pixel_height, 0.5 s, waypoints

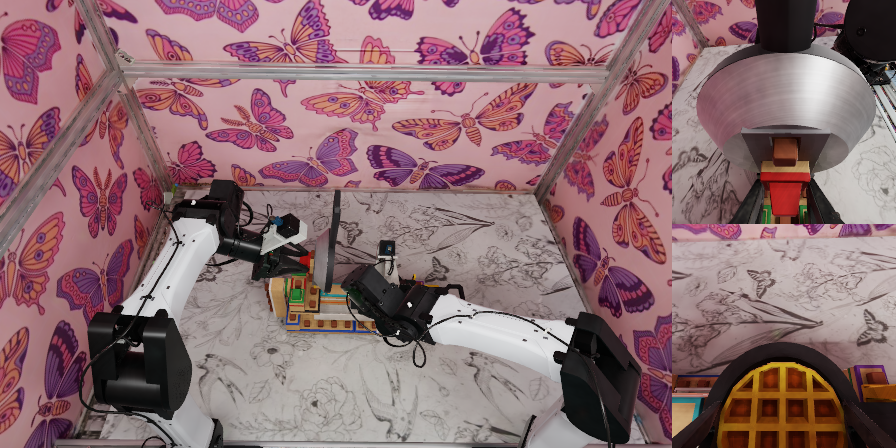R 106 730 435, 1 65 76, 100 1 -2, 83. L -55 632 430, 88 48 3, -2 9 -100, 31. Camera 879, 1 77 64, 100 -1 0

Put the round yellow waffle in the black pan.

R379287141500500499486 L303261247500500500498
